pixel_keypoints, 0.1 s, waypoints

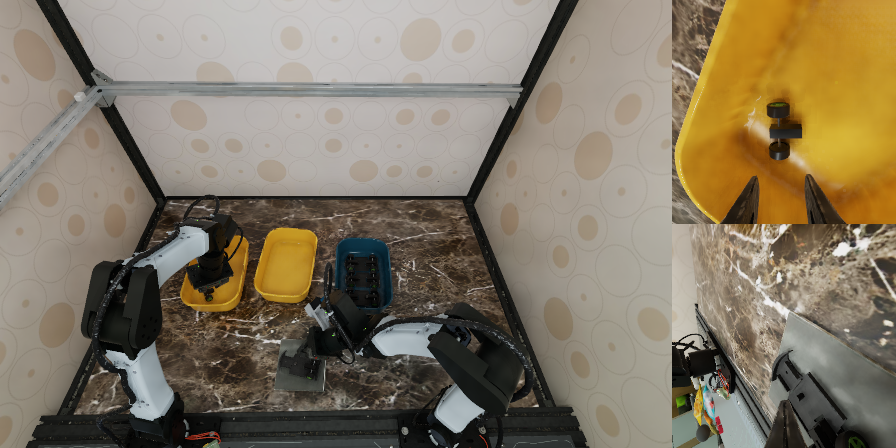R -87 318 806, -78 44 43, 60 34 72, 0. L -352 175 899, -31 62 72, 79 -26 56, 33. Camera 866, 2 -65 -76

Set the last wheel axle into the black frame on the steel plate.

R503669498463690500468691500 L376561503385588506363601500
